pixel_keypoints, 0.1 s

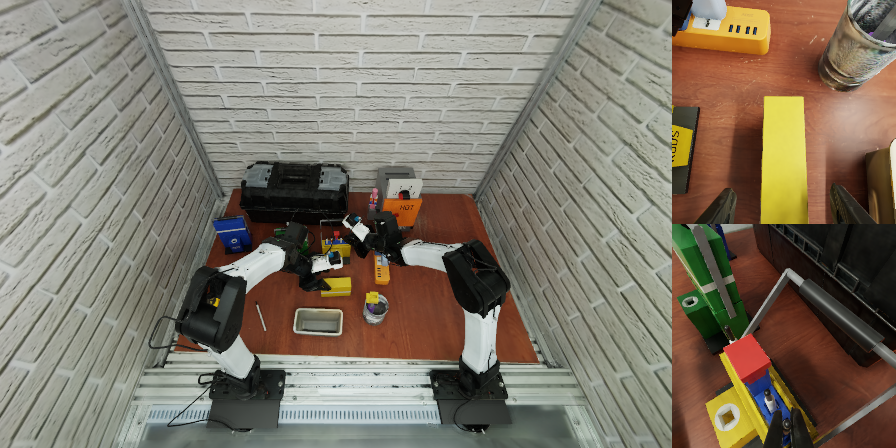R 41 54 959, -74 -5 67, 52 -67 53, 5. L -30 175 864, 65 46 60, 5 76 -64, 59. Camera 885, 1 -62 -78

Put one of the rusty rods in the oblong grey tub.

R540525495511523498512519492 L463561500491600496490563503
